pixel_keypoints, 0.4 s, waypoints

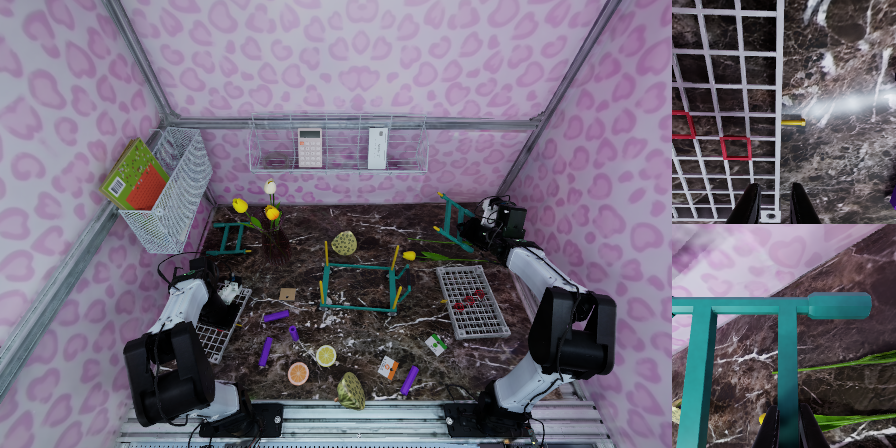R 393 11 907, -22 -23 95, 83 46 31, 12. L -315 288 835, 1 64 77, 97 18 -16, 20. Camera 886, -1 -63 -77

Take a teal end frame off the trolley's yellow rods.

R661517532632509537637513529 L377623500397651501386647499
